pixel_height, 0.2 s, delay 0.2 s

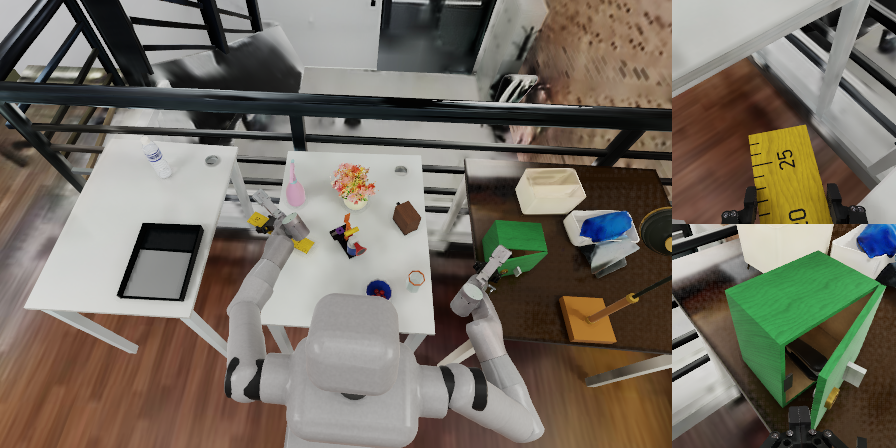R 523 1150 540, 60 46 66, 74 -1 -67, 0. L -278 1249 768, -57 67 48, 64 0 77, 58. Camera 1279, 0 85 52, 100 0 0

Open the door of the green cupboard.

R494262114500501500500 L245223061500528502485
